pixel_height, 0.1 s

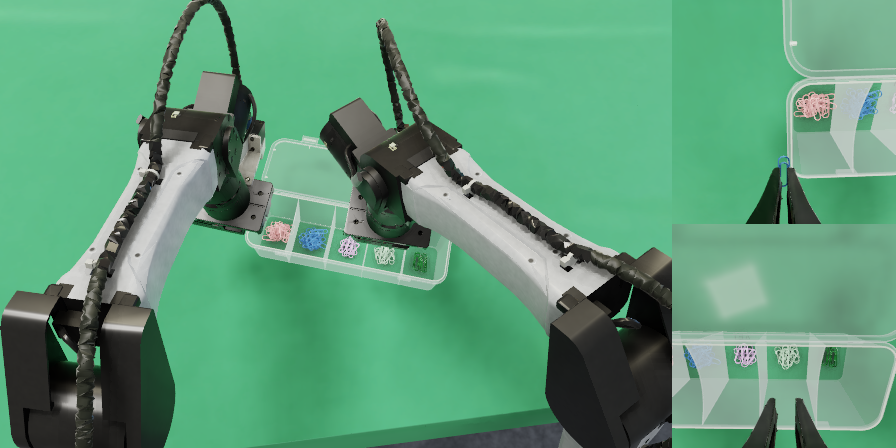R 67 702 299, 4 99 16, 98 -1 -19, 15. L -128 706 316, 4 99 10, 97 -2 -23, 7. Camera 797, 0 91 41, 100 0 0

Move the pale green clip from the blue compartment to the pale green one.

R406241129500500500499 L265219104505497500493
